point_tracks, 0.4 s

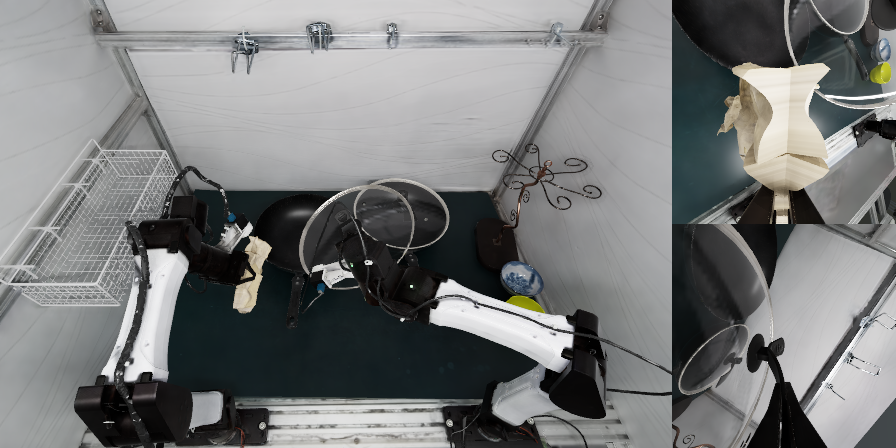R 32 25 724, -24 -50 83, -48 -68 -55, 5. L -191 115 721, 46 37 81, 87 1 -50, 8. Camera 883, 1 -65 -76
0: (367.8, 268.5, 0.624)
1: (353.0, 238.9, 0.731)
2: (347.8, 231.3, 0.717)
10: (207.1, 260.8, 0.624)
11: (254.2, 276.5, 0.714)
12: (244.7, 275.4, 0.728)

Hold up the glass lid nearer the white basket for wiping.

0: (344.2, 250.1, 0.646)
1: (327.0, 220.0, 0.743)
2: (324.8, 213.3, 0.730)
10: (197.1, 259.2, 0.633)
11: (233.2, 279.9, 0.732)
12: (226.0, 278.0, 0.739)
